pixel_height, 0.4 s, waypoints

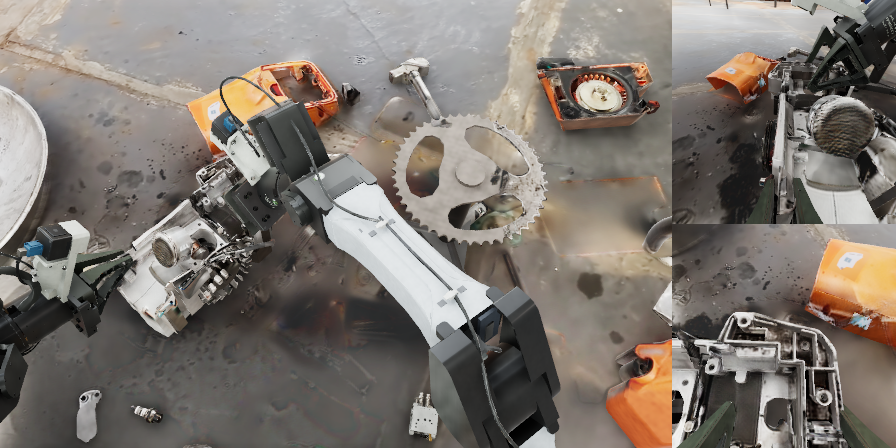R -123 687 418, -53 73 42, 65 3 76, 67. L -282 677 301, 62 30 72, 77 -6 -64, 14. Camera 800, 0 88 47, 100 0 0

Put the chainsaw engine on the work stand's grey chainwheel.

R250155197514505507460 L106229201524512503486
